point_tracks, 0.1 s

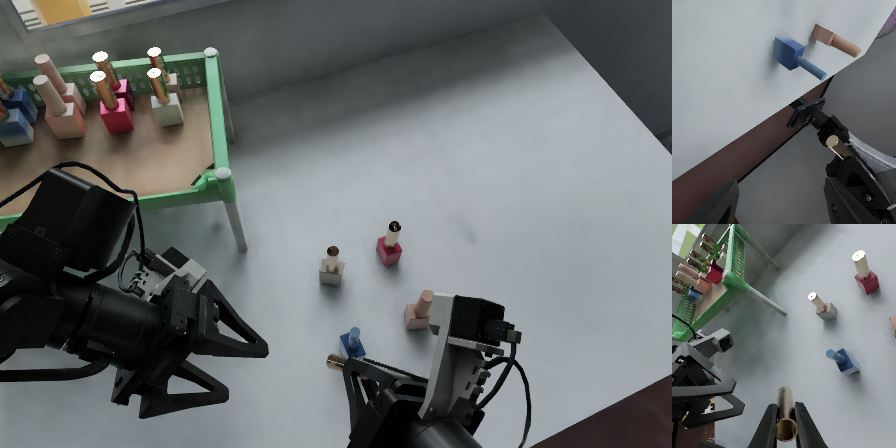R 23 128 456, -47 -37 80, 77 29 58, 14. L -93 132 483, 78 42 47, 60 -70 -37, 63. Camera 627, 3 -50 -87
0: (452.3, 476.6, 0.359)
1: (348.1, 369.2, 0.446)
2: (377.2, 374.1, 0.466)
10: (106.0, 324.5, 0.427)
11: (259.7, 339.6, 0.468)
12: (211.0, 394.6, 0.499)

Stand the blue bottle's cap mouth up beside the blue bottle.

0: (449.8, 468.8, 0.359)
1: (382.2, 388.9, 0.473)
2: (402.3, 392.8, 0.478)
10: (116.7, 312.2, 0.439)
11: (265.0, 328.2, 0.483)
12: (216.8, 350.5, 0.536)
